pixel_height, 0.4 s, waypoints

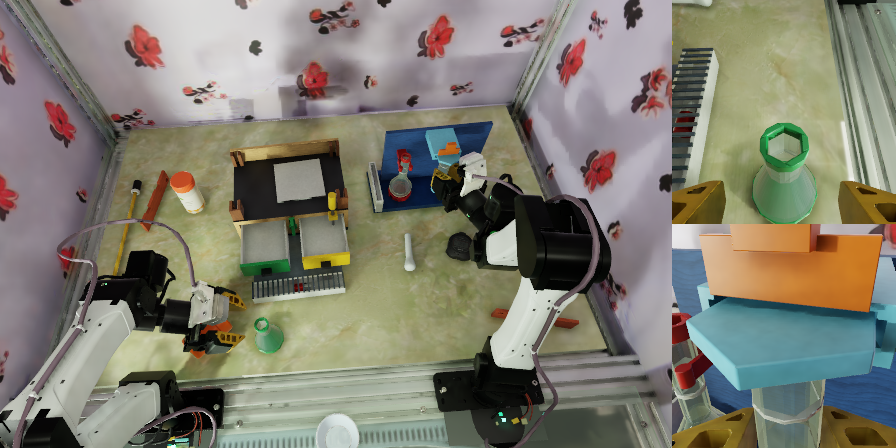R 228 717 576, -45 6 89, 89 0 45, 25. L -190 723 231, 86 50 6, 7 -1 -100, 50. Camera 841, -2 85 52, 100 2 0

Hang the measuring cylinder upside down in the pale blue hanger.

R443167124499500500475 L239323118500500500501
